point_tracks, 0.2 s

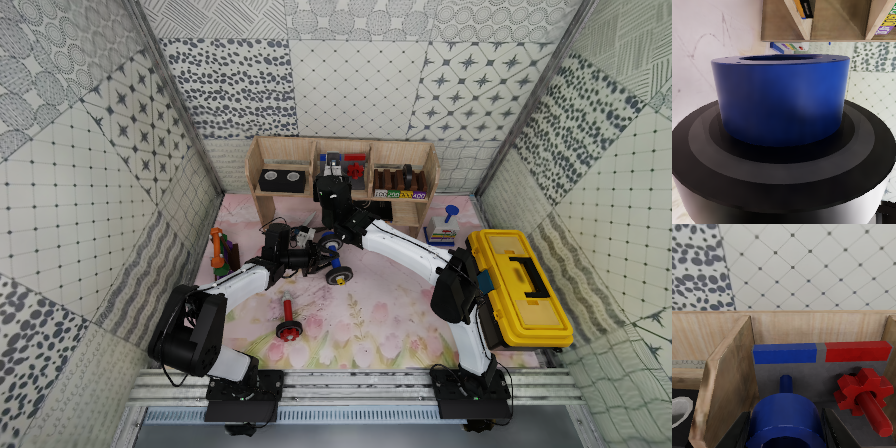R -13 -145 796, -3 -71 70, 100 1 6, 45. L -8 101 820, 91 2 40, 32 -65 -69, 24. Camera 881, 1 -62 -78
0: (332.5, 201.0, 0.712)
1: (320.3, 174.0, 0.795)
2: (342.6, 174.4, 0.798)
10: (294.3, 259.1, 0.772)
11: (335.7, 253.6, 0.805)
12: (331.1, 261.8, 0.835)

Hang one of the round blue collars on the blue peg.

0: (330.8, 204.1, 0.734)
1: (326.7, 178.7, 0.821)
2: (333.4, 178.6, 0.821)
10: (294.3, 259.0, 0.771)
11: (334.4, 255.9, 0.813)
12: (332.3, 259.6, 0.827)
